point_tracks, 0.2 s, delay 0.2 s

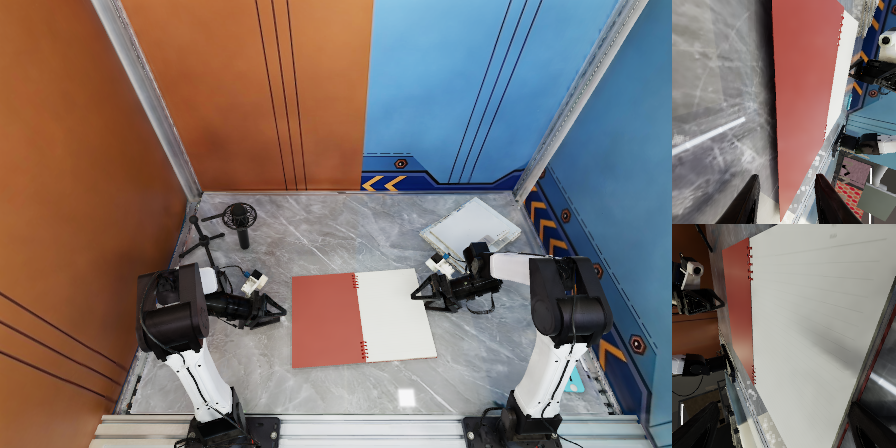R 232 207 914, -84 38 38, 53 45 72, 93. L -153 242 900, 85 28 44, 52 -57 -64, 41. Camera 890, 0 -63 -77
0: (466.4, 287.2, 0.869)
1: (414.7, 294.5, 0.873)
2: (429.2, 306.8, 0.955)
10: (233.5, 307.5, 0.847)
11: (282.9, 310.7, 0.880)
12: (273.5, 319.8, 0.919)

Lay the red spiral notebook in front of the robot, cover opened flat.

0: (463.3, 286.1, 0.862)
1: (412.3, 288.1, 0.850)
2: (420.8, 305.0, 0.935)
10: (239.0, 310.8, 0.866)
11: (287.2, 313.3, 0.899)
12: (278.1, 321.9, 0.938)
